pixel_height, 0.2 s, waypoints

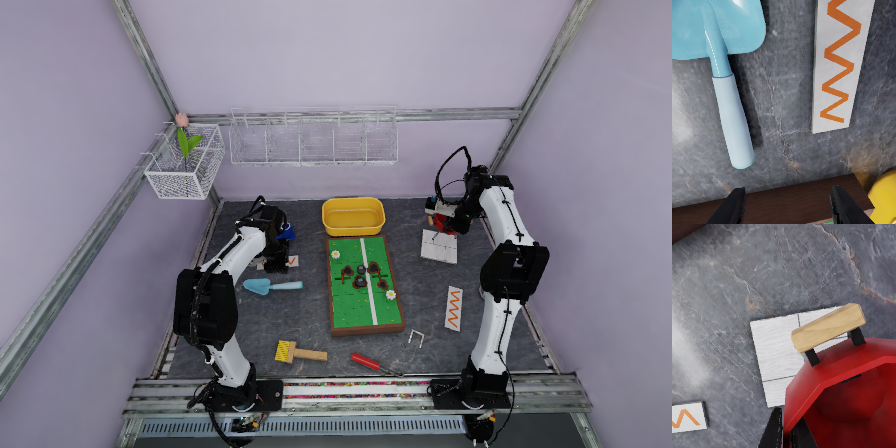R 366 728 578, -22 96 17, 43 -6 90, 4. L -175 780 474, 13 97 18, -3 -18 98, 52. Camera 877, -1 77 64, 100 1 0

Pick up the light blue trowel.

R447232147494500502496 L280277074480499508499
